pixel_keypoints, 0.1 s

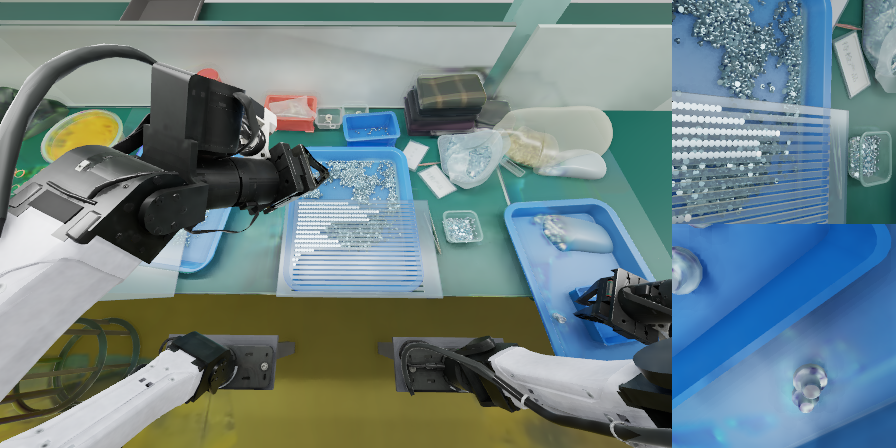R 468 160 470, -2 40 92, -50 79 -36, 21. L -45 -67 398, 56 -15 82, 77 -29 -57, 62. Camera 559, 0 -41 -91

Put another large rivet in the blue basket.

R821619488748615490742648486 L408439500492421497454452503
